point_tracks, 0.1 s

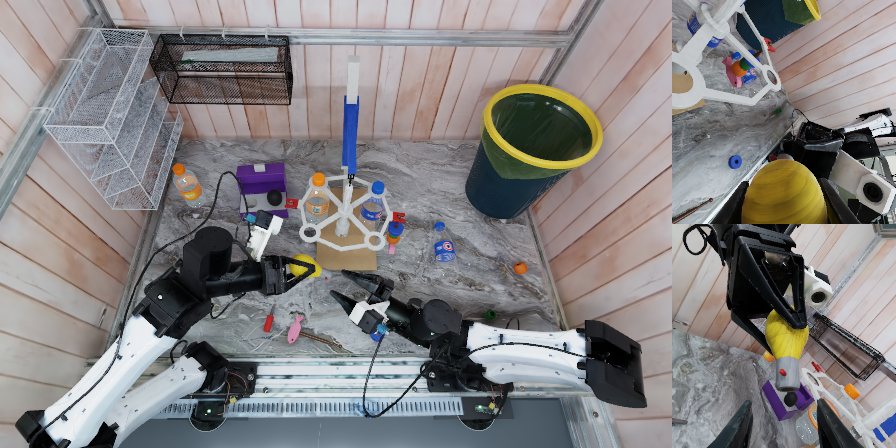R 11 119 720, -87 -48 10, 46 -87 -17, 41. L -62 85 701, 90 -7 44, 43 -3 -90, 44. Camera 947, 1 -50 -86
0: (396.0, 315.6, 0.708)
1: (334.6, 297.5, 0.725)
2: (349.1, 271.3, 0.715)
10: (240.1, 276.8, 0.648)
11: (309.8, 270.0, 0.672)
12: (297.9, 267.4, 0.729)

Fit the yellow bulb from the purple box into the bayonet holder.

0: (393.9, 313.6, 0.708)
1: (332.4, 296.1, 0.725)
2: (346.9, 269.6, 0.715)
10: (240.5, 276.4, 0.649)
11: (309.4, 270.0, 0.677)
12: (298.6, 268.0, 0.728)
